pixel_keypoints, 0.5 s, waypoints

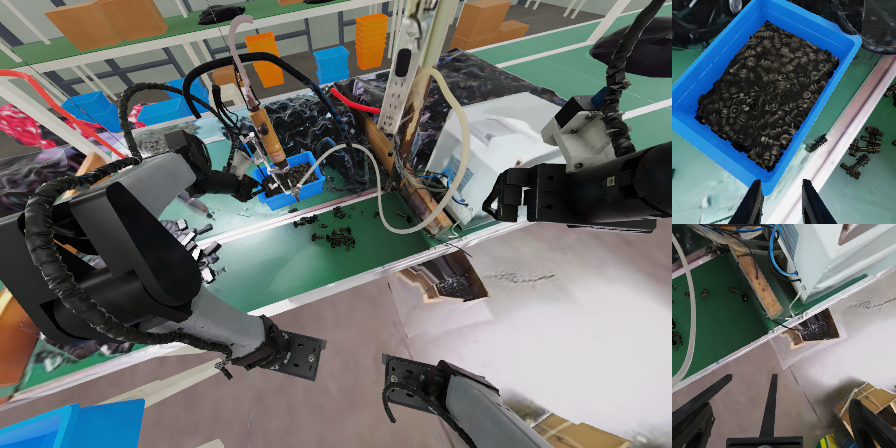R 281 -23 279, 17 7 98, 98 10 -18, 93. L -235 -113 573, 40 -10 91, 83 45 -32, 28. Camera 550, -8 -52 -85

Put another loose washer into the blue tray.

L402514402435493442416495424
